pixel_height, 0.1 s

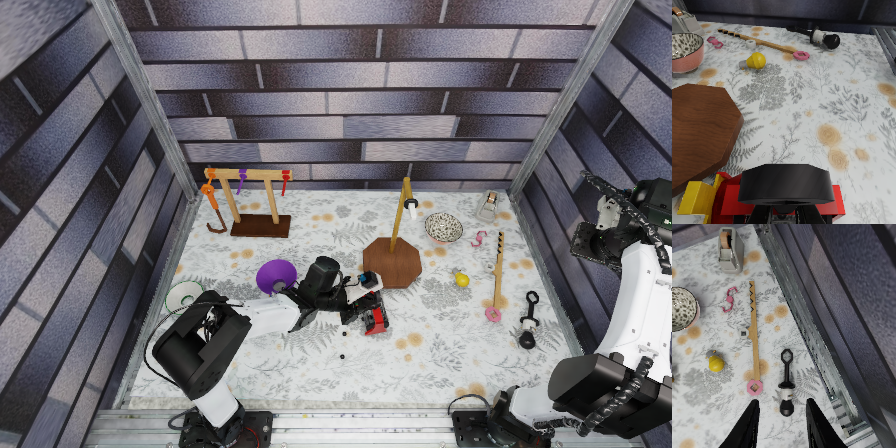R 524 593 411, 21 84 49, 92 0 -40, 35. L 96 788 383, 88 45 16, 17 2 -99, 16. Camera 893, 0 78 63, 100 0 0

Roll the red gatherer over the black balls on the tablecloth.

R584249299500500500501 L374305091497500502484
